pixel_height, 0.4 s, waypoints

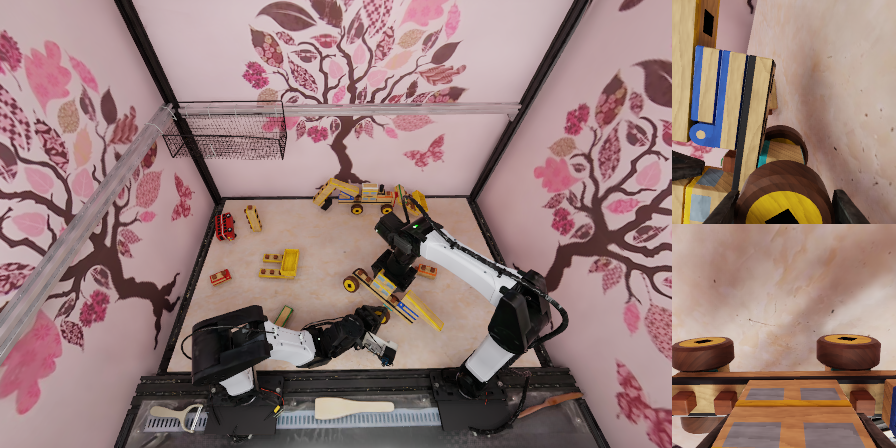R 150 734 378, -19 98 -3, 75 13 -65, 63. L 129 790 294, 75 39 54, -23 91 -34, 51. Camera 887, 0 77 63, 100 0 0

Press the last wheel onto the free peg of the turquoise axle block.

R386282154500500500486 L381316100500500499487
